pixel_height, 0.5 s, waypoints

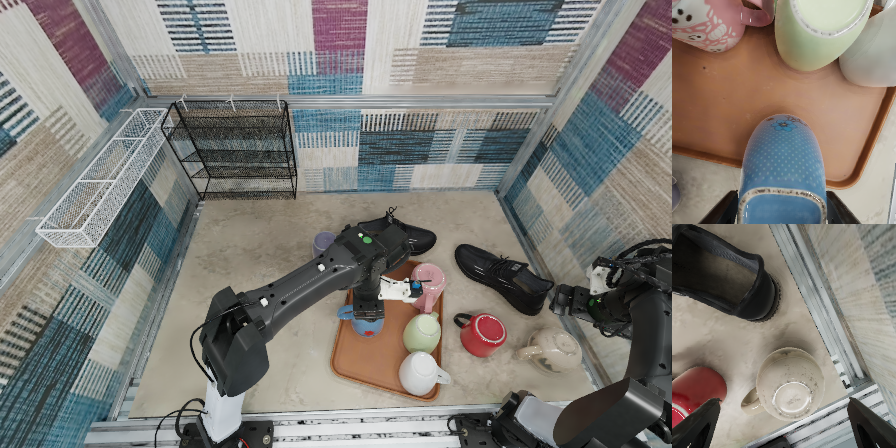R 525 635 253, 16 95 25, 90 -3 -44, 92. L 72 658 288, 15 99 0, -2 0 -100, 60. Camera 799, -1 77 63, 100 1 0

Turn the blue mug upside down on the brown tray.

L370308115501518497459
